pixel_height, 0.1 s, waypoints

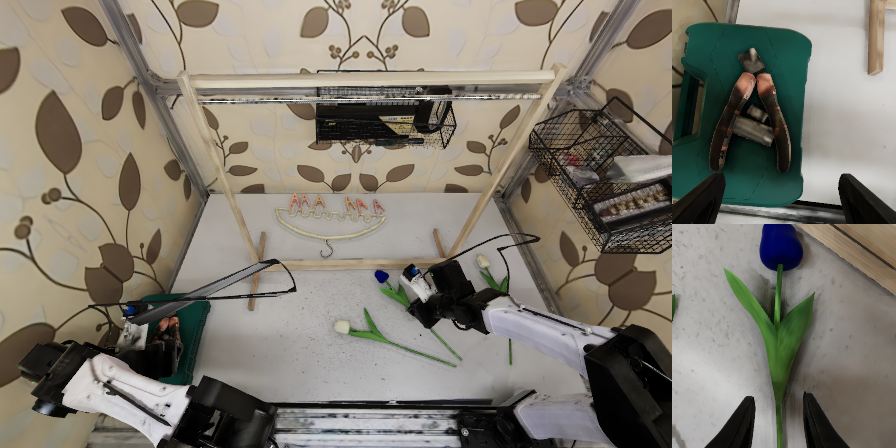R 214 759 335, -31 87 39, 79 1 61, 35. L -387 661 189, -4 86 51, 99 -1 11, 85. Camera 802, 0 77 64, 100 0 0

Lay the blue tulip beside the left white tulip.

R414308026501500501499 L158351141501501501501
